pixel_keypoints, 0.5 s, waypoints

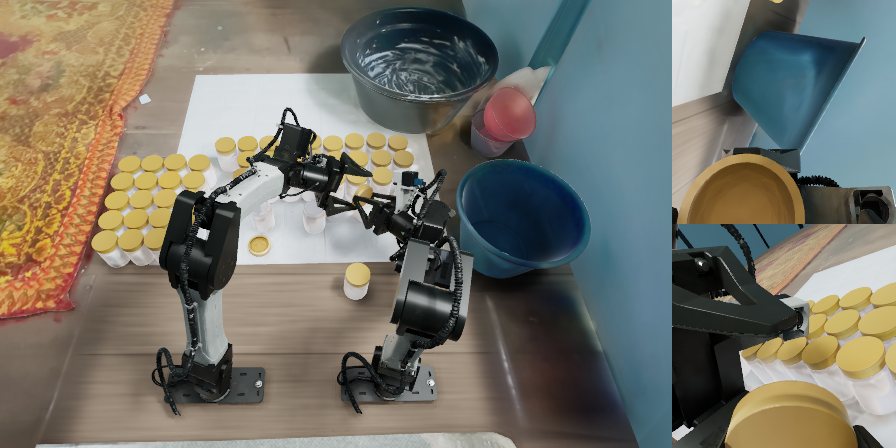R 67 -58 905, -70 -57 43, 61 -18 77, 56. L 53 -76 899, 92 20 34, 36 -79 -51, 85. Camera 891, 3 -55 -83

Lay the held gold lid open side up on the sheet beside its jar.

R570507500525463518533461483 L474437508527438524517473499
